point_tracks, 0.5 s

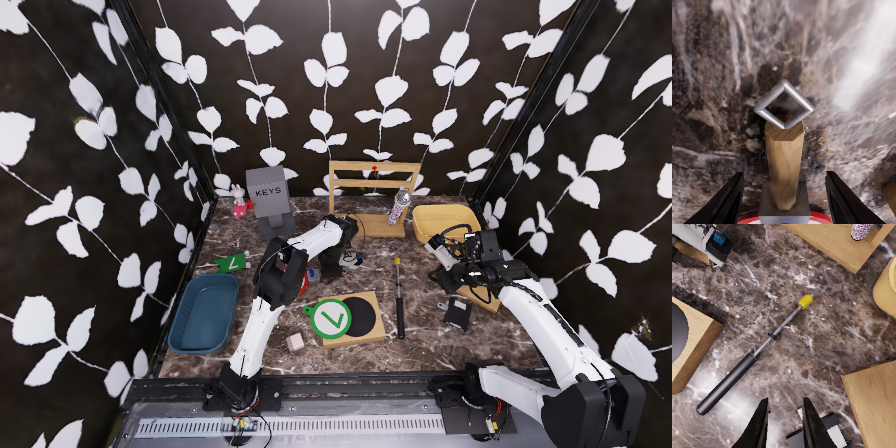R 285 145 799, -35 17 92, 81 -45 39, 24. L -36 174 969, -21 65 73, 21 76 -62, 63. Camera 873, 1 -64 -77
0: (467.8, 274.2, 0.688)
1: (429.8, 278.4, 0.790)
2: (440.1, 270.5, 0.807)
10: (332.5, 253.9, 0.882)
11: (328.0, 284.3, 0.944)
12: (323.6, 263.7, 0.995)

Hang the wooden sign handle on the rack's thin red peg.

0: (467.8, 274.1, 0.688)
1: (429.6, 278.5, 0.790)
2: (440.2, 270.4, 0.808)
10: (332.2, 253.7, 0.883)
11: (326.2, 277.1, 0.961)
12: (324.8, 270.3, 0.978)
